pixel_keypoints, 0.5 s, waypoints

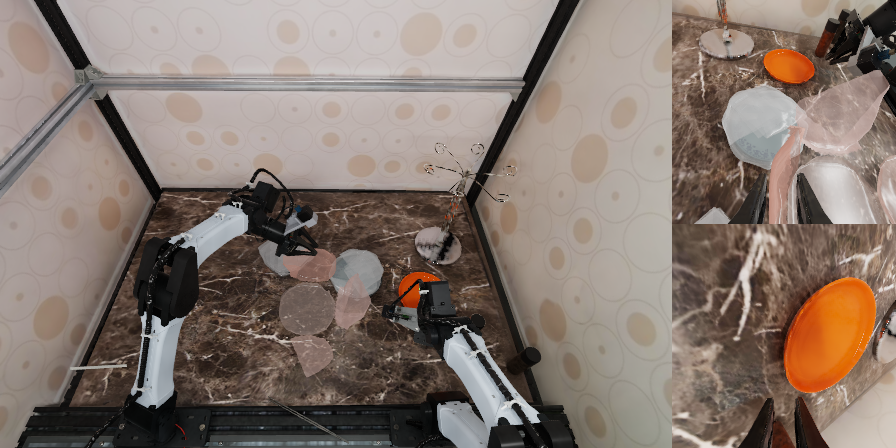R 233 248 869, 11 17 98, 24 -96 14, 13. L -62 67 905, 86 43 29, -7 65 -76, 24. Camera 893, 2 -63 -78

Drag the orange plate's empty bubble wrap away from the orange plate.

R597651500588650501590635499 L438510506477542518478533501
